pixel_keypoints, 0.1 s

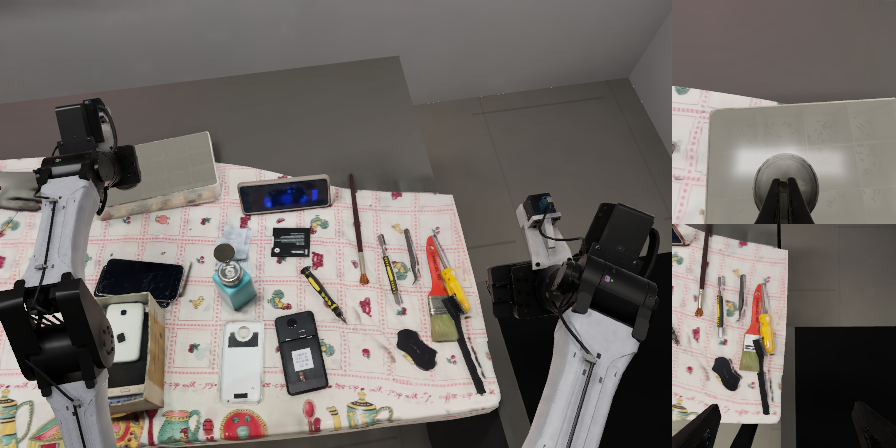R 261 77 792, -8 0 100, 99 -14 8, 94. L -394 -105 1045, -12 -14 98, 98 -16 9, 7. Camera 958, 0 -47 -88

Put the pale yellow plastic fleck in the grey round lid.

R729598500646592500728574500 L270426511294418510282420510
